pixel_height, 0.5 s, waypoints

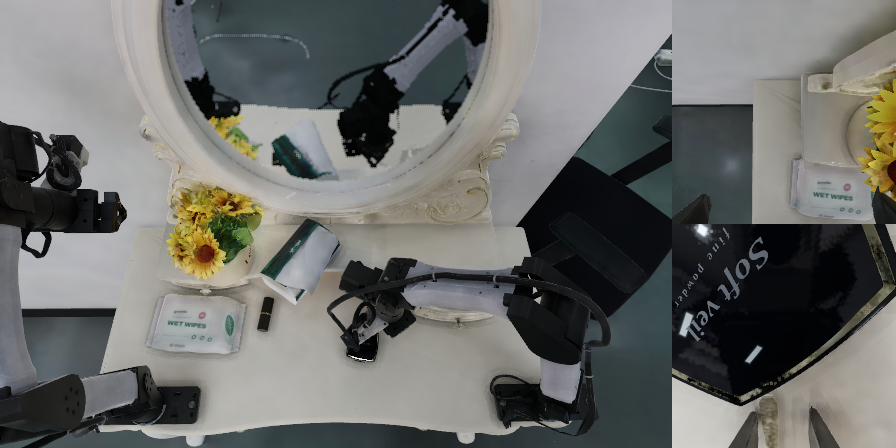R 128 914 267, 6 100 5, -58 0 82, 28. L -404 610 357, 0 89 46, 100 0 1, 92. Camera 928, 1 87 49, 100 -1 0

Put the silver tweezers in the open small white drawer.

R390321011499499499472 L093214318
